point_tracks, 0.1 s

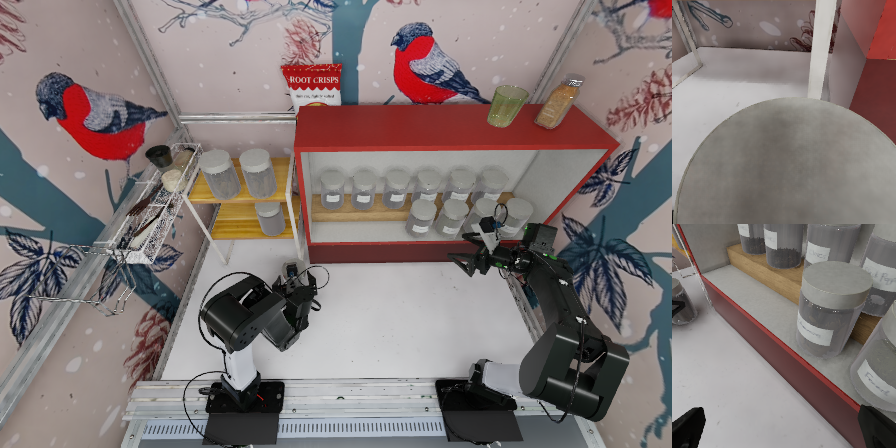R 353 63 786, -69 -22 69, 67 -56 49, 91. L -140 175 917, -19 -55 82, 98 -14 13, 89. Camera 883, 0 -65 -76
0: (506.5, 258.8, 0.703)
1: (450.5, 258.1, 0.758)
2: (467.9, 234.8, 0.813)
10: (296.7, 304.8, 0.820)
11: (310.4, 273.8, 0.925)
12: (277.5, 279.3, 0.910)

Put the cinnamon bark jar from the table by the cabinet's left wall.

0: (506.5, 258.9, 0.703)
1: (450.5, 258.2, 0.758)
2: (467.9, 234.7, 0.813)
10: (297.3, 304.6, 0.822)
11: (310.4, 274.2, 0.926)
12: (281.4, 278.4, 0.917)
